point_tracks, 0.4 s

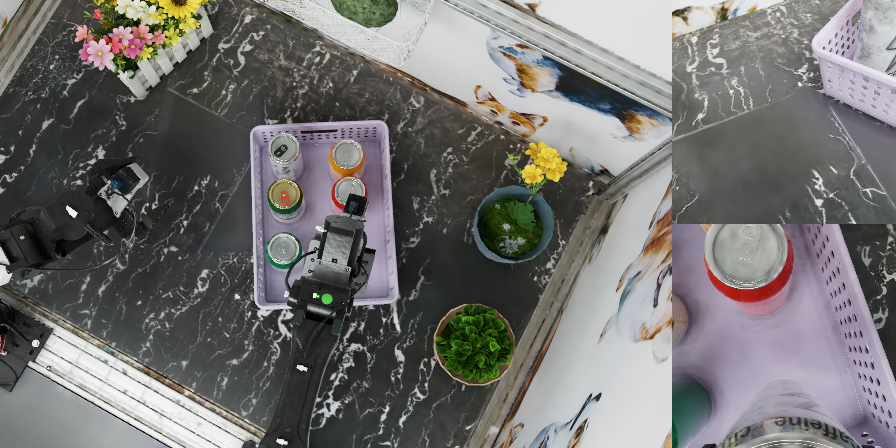R 16 45 1317, 12 -26 96, 96 26 -5, 58. L -321 -71 1361, 64 -51 58, 65 76 -4, 93. Camera 1483, 0 -18 -98
0: (336.9, 274.4, 1.202)
1: (323.1, 244.7, 1.319)
2: (368.4, 257.0, 1.315)
10: (91.6, 218.1, 1.292)
11: (169.7, 207.4, 1.359)
12: (127.7, 157.6, 1.363)

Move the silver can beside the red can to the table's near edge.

0: (330.3, 318.0, 1.130)
1: (331.4, 281.3, 1.244)
2: (353.8, 288.1, 1.241)
10: (111.2, 224.6, 1.276)
11: (188.1, 227.7, 1.350)
12: (154.1, 172.2, 1.360)
